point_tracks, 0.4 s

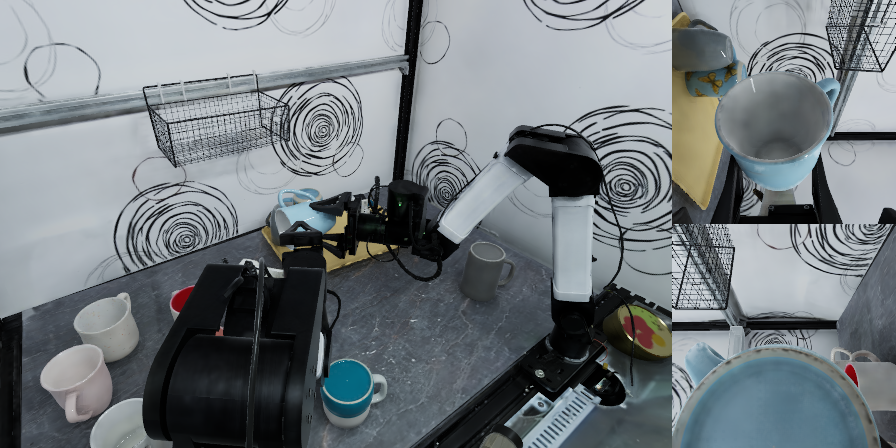R -41 -4 775, -98 -11 18, 0 85 53, 75. L -63 45 686, -13 -54 83, 1 -84 -54, 94. Camera 615, 0 -84 -54
0: (374.6, 228.8, 0.754)
1: (315.4, 201.4, 0.750)
2: (316.6, 241.2, 0.800)
10: (305.3, 294.7, 0.586)
11: (299.9, 222.2, 0.656)
12: (302.7, 273.0, 0.717)

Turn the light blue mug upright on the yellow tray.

0: (374.6, 228.9, 0.754)
1: (315.6, 211.1, 0.762)
2: (316.5, 233.6, 0.790)
10: (305.2, 281.7, 0.618)
11: (301.9, 213.8, 0.688)
12: (304.4, 263.7, 0.750)
